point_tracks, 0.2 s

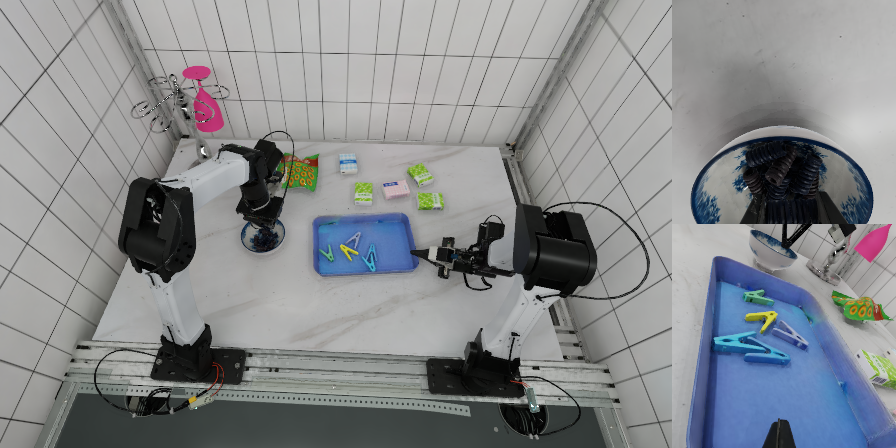R 204 75 899, -93 -14 33, 19 -97 12, 0. L -182 -1 923, 2 53 85, 97 20 -15, 29. Camera 833, -1 -57 -82
0: (465.1, 261.6, 0.859)
1: (415.0, 257.0, 0.898)
2: (416.3, 249.3, 0.900)
10: (256.8, 196.6, 0.821)
11: (275.4, 225.6, 0.919)
12: (257.9, 221.9, 0.926)

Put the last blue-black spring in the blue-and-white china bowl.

0: (464.6, 263.0, 0.862)
1: (415.0, 259.1, 0.906)
2: (416.2, 251.5, 0.909)
10: (252.6, 196.6, 0.821)
11: (271.8, 224.2, 0.921)
12: (255.6, 220.4, 0.929)
